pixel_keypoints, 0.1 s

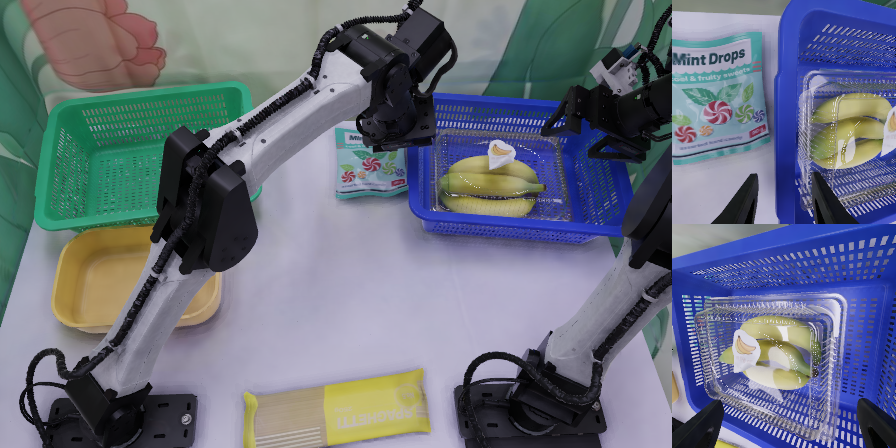R 356 -126 780, -41 21 89, 89 29 35, 93. L 112 -127 804, 31 23 92, 95 -9 -29, 39. Camera 768, 0 -50 -87

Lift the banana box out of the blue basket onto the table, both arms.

R809329499705360496762400499 L557327502594374499553382502
